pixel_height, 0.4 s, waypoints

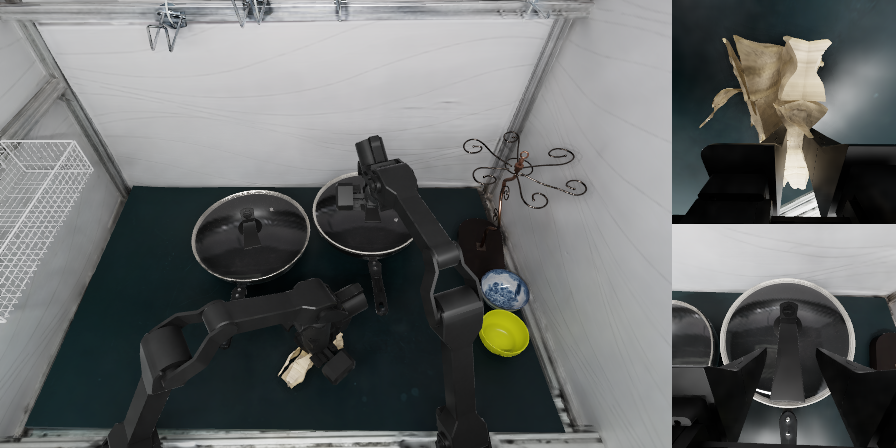R 96 688 661, 1 81 59, 100 -2 2, 56. L -44 854 340, -5 100 0, 68 4 -73, 11. Camera 890, 0 76 65, 100 0 0

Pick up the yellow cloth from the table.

R374201202500500500501 L314355031497500498498
